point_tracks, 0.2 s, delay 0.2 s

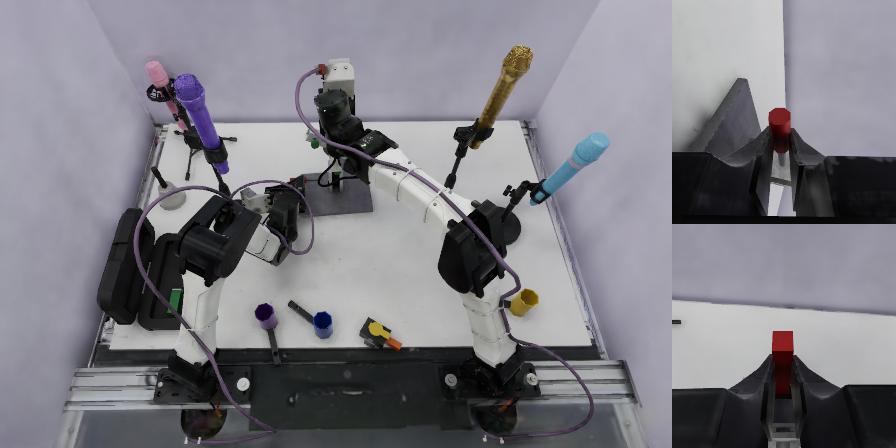R -5 -250 916, -9 -69 71, 99 -9 4, 14. L -98 -113 1090, -8 -71 70, 0 -70 -71, 15. Camera 948, -1 -51 -86
0: (339.2, 141.6, 0.830)
1: (326.2, 112.6, 0.915)
2: (341.5, 111.3, 0.917)
10: (300.1, 212.9, 1.006)
11: (298.6, 176.4, 1.077)
12: (299.5, 186.7, 1.103)

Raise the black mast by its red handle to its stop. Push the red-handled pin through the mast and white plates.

0: (338.5, 142.4, 0.831)
1: (328.5, 113.1, 0.916)
2: (337.4, 112.3, 0.917)
10: (301.3, 207.1, 0.999)
11: (299.3, 171.1, 1.069)
12: (300.0, 176.8, 1.085)
